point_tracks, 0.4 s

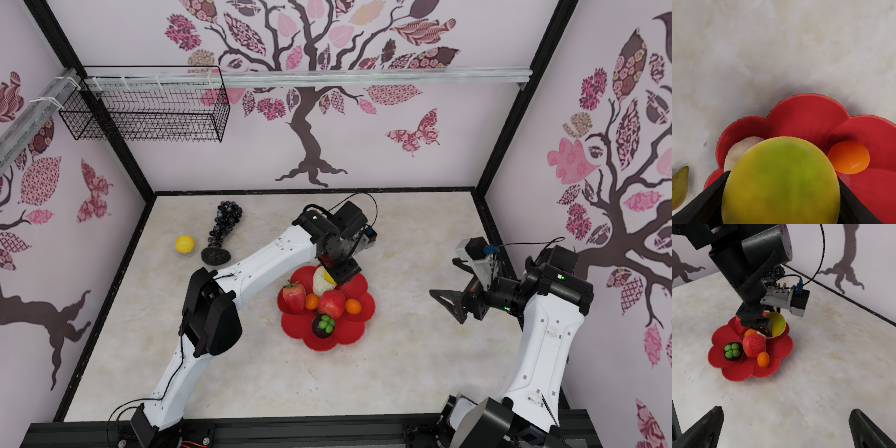R 224 108 707, -70 -16 70, 64 -58 50, 92. L 15 115 903, 20 41 89, 57 69 -45, 64. Camera 888, 0 -64 -77
0: (509.4, 296.0, 0.623)
1: (433.3, 297.1, 0.679)
2: (460.2, 260.2, 0.735)
10: (332.1, 252.8, 0.796)
11: (351.4, 281.2, 0.884)
12: (332.6, 256.8, 0.922)

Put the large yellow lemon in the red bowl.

0: (509.3, 295.9, 0.623)
1: (433.1, 297.2, 0.678)
2: (460.1, 260.2, 0.735)
10: (338.8, 266.3, 0.839)
11: (358.0, 291.7, 0.925)
12: (342.8, 268.1, 0.963)
